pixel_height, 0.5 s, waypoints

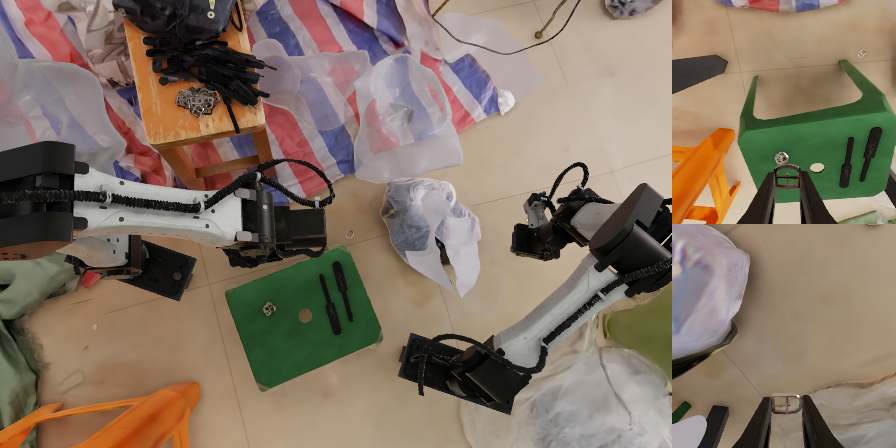R 531 1056 162, -2 100 -6, 99 1 -16, 22. L -59 826 120, -2 100 0, 98 2 21, 18. Camera 1239, 9 98 20, 100 -9 0

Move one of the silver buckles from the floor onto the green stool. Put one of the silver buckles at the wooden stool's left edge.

R472248314509428501478 L224166466500435500482
